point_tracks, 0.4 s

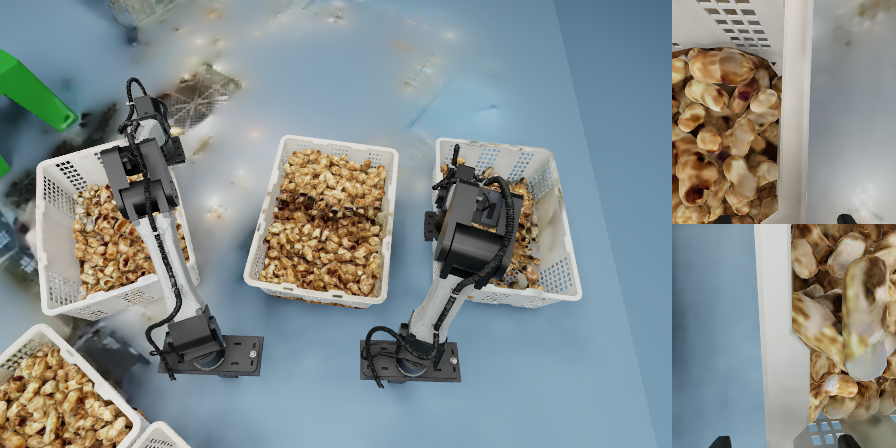R 271 33 1015, 10 35 93, 99 7 -14, 48. L -478 -175 1114, -27 16 95, 90 -29 31, 47. Camera 1075, 2 -49 -87
0: (448.9, 220.2, 0.903)
1: (427.9, 235.9, 1.020)
2: (454.9, 237.8, 1.010)
10: (160.5, 147.4, 1.000)
11: (179.0, 159.0, 1.124)
12: (154.4, 164.8, 1.103)

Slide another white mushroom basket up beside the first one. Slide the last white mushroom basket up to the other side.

0: (444.8, 228.2, 0.932)
1: (424.6, 242.9, 1.048)
2: (451.0, 244.9, 1.039)
10: (166.2, 159.3, 1.037)
11: (183.8, 169.5, 1.161)
12: (159.6, 175.4, 1.140)
